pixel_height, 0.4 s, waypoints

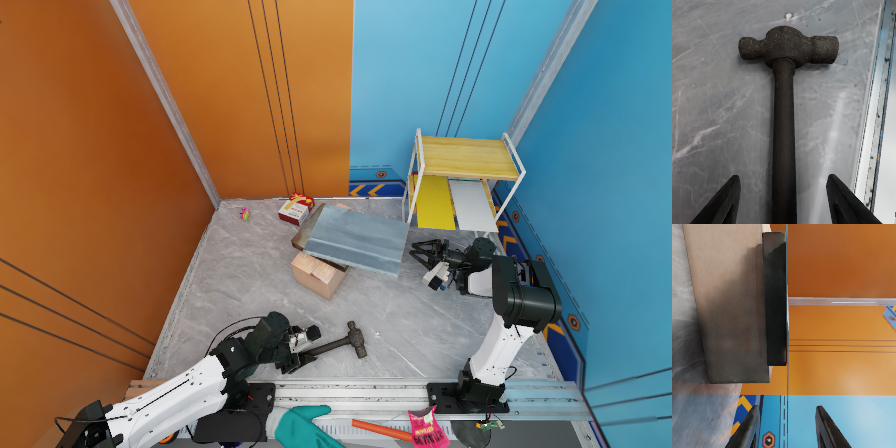R 233 717 482, -94 1 33, -1 -100 1, 36. L -84 821 222, 66 72 22, 32 0 -95, 55. Camera 879, -1 77 63, 100 1 0

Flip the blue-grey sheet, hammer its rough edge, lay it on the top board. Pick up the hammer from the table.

R402248162501499502499 L311353017499500501499
